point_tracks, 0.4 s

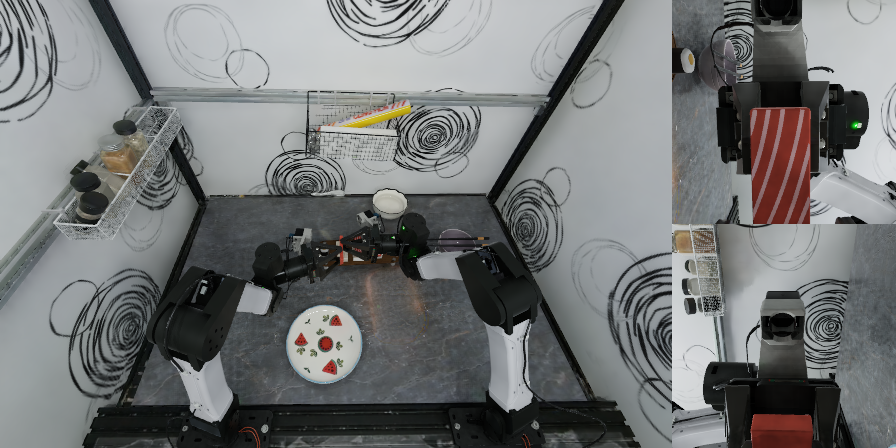R 24 54 775, -100 0 -2, -1 64 77, 24. L 3 82 751, 93 -27 23, 1 -63 -78, 47. Camera 800, 1 -64 -77
0: (388.8, 243.9, 0.777)
1: (345.3, 239.0, 0.759)
2: (344.7, 248.4, 0.792)
10: (292.9, 268.8, 0.723)
11: (337.2, 247.8, 0.725)
12: (336.8, 261.7, 0.777)

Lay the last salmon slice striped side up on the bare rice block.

0: (388.8, 243.8, 0.777)
1: (345.2, 240.1, 0.762)
2: (344.7, 247.3, 0.788)
10: (292.9, 268.8, 0.723)
11: (337.1, 251.4, 0.738)
12: (336.8, 258.6, 0.765)
